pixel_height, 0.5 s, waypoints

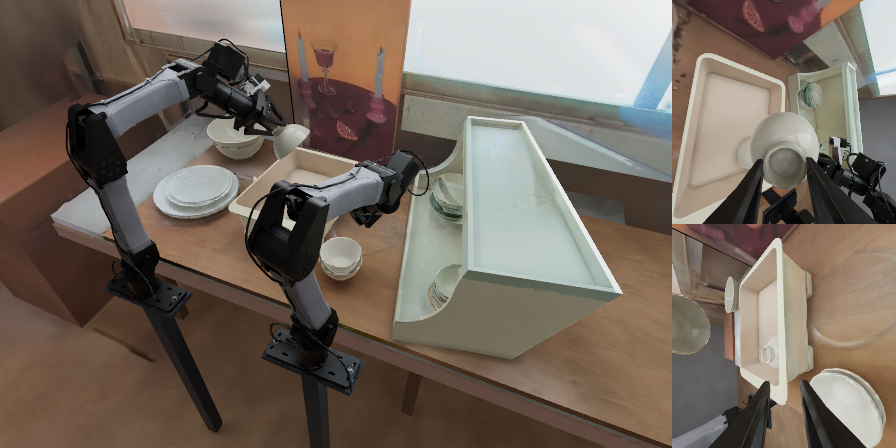R 21 657 781, -40 63 67, 61 72 -31, 34. L -157 539 948, 72 66 21, 69 -67 -27, 46. Camera 850, -1 68 73, 100 1 0

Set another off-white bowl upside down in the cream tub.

R358239142473494455501 L274128306522501551454
